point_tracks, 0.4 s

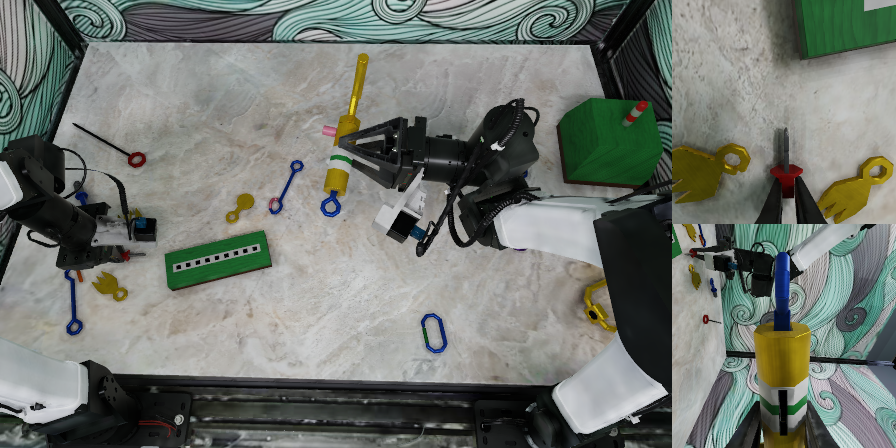R 18 -96 560, -99 -12 -1, 4 -27 -96, 28. L -371 52 735, 16 43 89, 7 89 -45, 9. Camera 698, -2 -42 -91
0: (442.0, 160.3, 0.560)
1: (348.8, 157.4, 0.583)
2: (351.4, 141.0, 0.536)
10: (66.8, 224.1, 0.628)
11: (116.1, 262.4, 0.728)
12: (118.7, 246.6, 0.741)

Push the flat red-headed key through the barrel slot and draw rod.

0: (442.0, 160.2, 0.560)
1: (349.5, 153.0, 0.569)
2: (350.6, 146.2, 0.550)
10: (78.4, 218.6, 0.615)
11: (128.8, 250.5, 0.722)
12: (125.4, 240.7, 0.729)
